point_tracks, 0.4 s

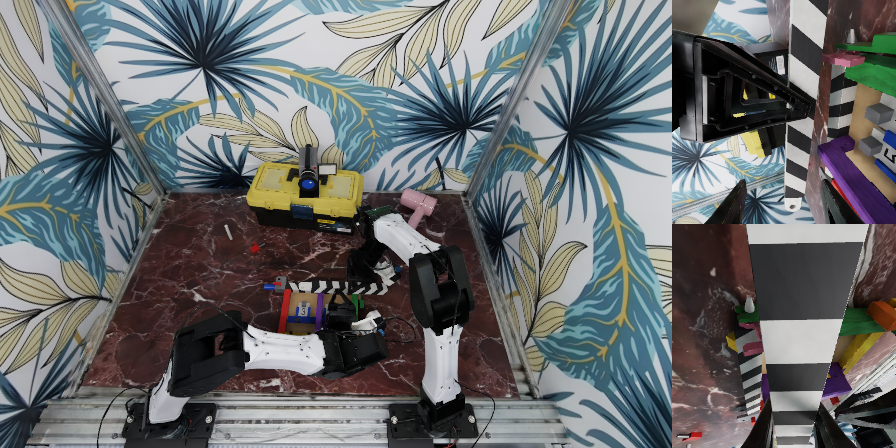R 42 172 900, -37 76 53, 11 60 -79, 24. L 2 198 842, -8 -59 80, -15 80 58, 52. Camera 898, 2 -62 -79
0: (369.3, 255.1, 0.837)
1: (349.8, 280.0, 0.918)
2: (352.2, 292.0, 0.883)
10: (341.3, 340.9, 0.746)
11: (334.7, 309.2, 0.863)
12: (338.9, 290.7, 0.821)

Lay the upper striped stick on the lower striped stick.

0: (370.2, 254.1, 0.823)
1: (350.4, 280.7, 0.900)
2: (352.2, 289.6, 0.875)
10: (339.2, 339.8, 0.754)
11: (331.3, 307.8, 0.869)
12: (336.2, 289.7, 0.827)
